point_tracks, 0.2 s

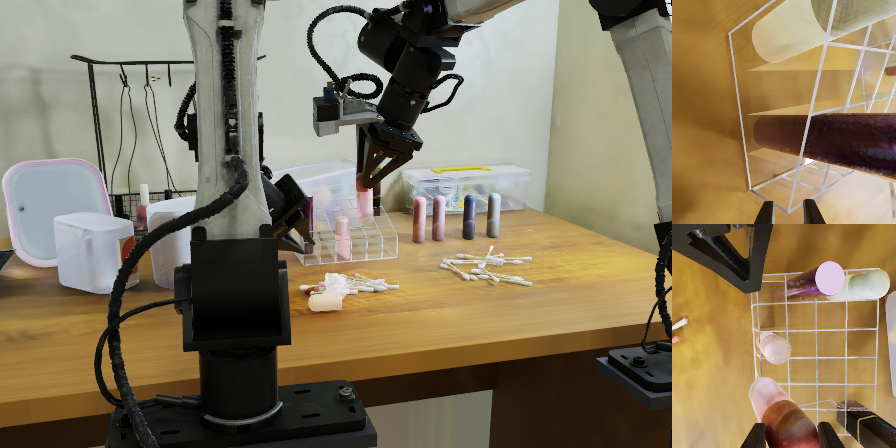R 44 -70 933, -40 81 43, -22 -54 81, 26. L -47 26 929, 51 53 68, 76 -65 -6, 15. Camera 292, 0 -97 -25
0: (403.3, 100.1, 0.882)
1: (370.8, 183.0, 0.914)
2: (362.3, 167.6, 0.951)
10: (253.3, 195.6, 0.847)
11: (312.5, 234.6, 0.928)
12: (293.9, 250.5, 0.930)

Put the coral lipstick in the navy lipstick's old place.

0: (402.6, 105.8, 0.885)
1: (368.5, 186.3, 0.921)
2: (361.2, 172.4, 0.953)
10: (253.2, 195.5, 0.847)
11: (312.0, 234.9, 0.928)
12: (294.1, 250.2, 0.930)
